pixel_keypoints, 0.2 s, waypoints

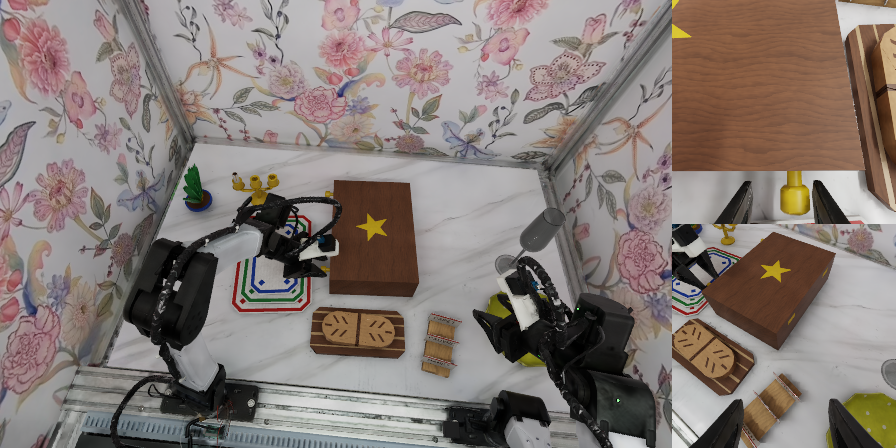R 284 154 690, -41 -28 87, 87 -41 28, 56. L -35 102 919, 71 38 59, -3 86 -52, 40. Camera 899, 2 -54 -84

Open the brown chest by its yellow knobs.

R713679501638642500671610502 L448543503485589500486551506
